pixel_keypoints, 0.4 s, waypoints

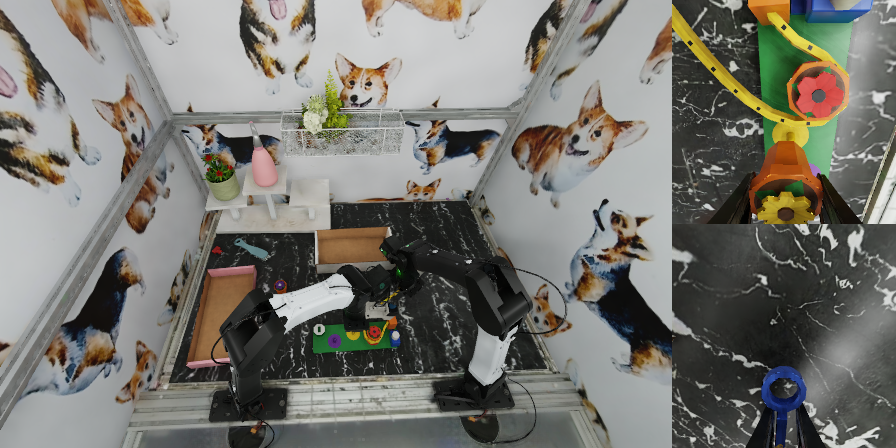R 233 220 945, 16 55 82, 63 59 -51, 15. L 60 290 815, 9 64 77, 6 76 -64, 42. Camera 895, 0 -65 -76

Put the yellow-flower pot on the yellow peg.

R570575500565592497571599503 L519626517519655531519645498
